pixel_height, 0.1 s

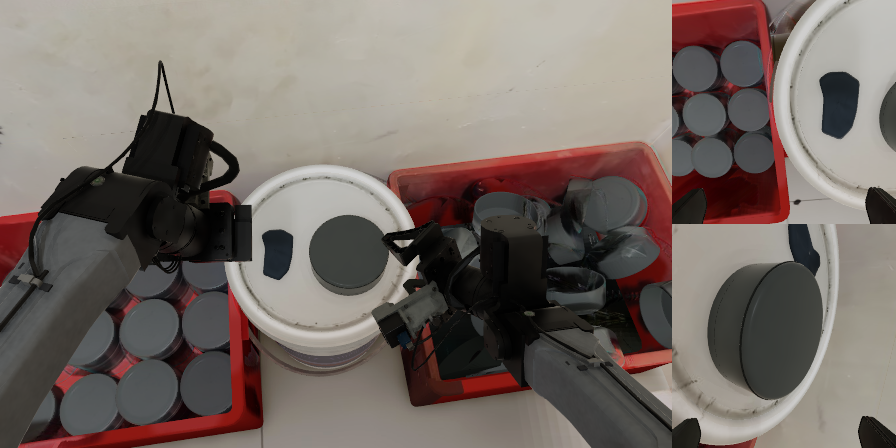R 93 633 249, -62 59 52, -39 -81 44, 91. L -168 569 256, 2 95 31, 100 -3 3, 91. Camera 718, 0 90 44, 100 0 0

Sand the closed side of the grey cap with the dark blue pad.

R419264129494511517501 L199247149501503503501
